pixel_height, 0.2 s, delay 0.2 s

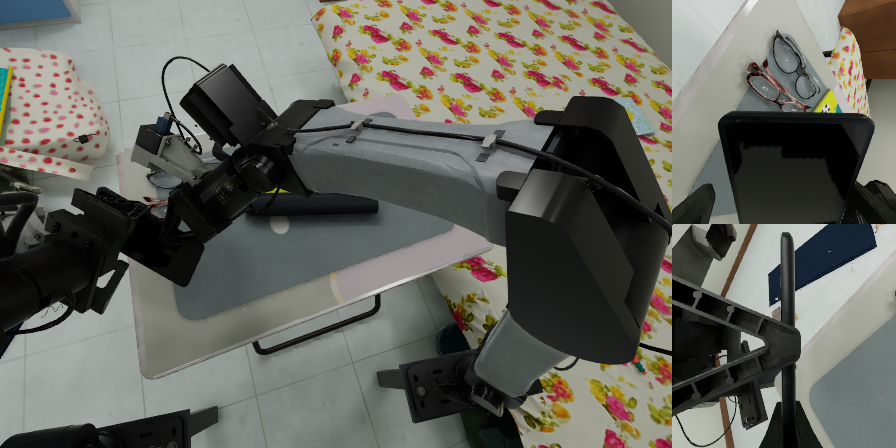R -171 433 165, -74 57 -36, 22 71 67, 8. L -228 440 165, 23 72 65, 39 -68 62, 92. Camera 569, 9 91 40, 100 -10 0

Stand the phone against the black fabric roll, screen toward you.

R173239134500498499492 L114242142501501501501
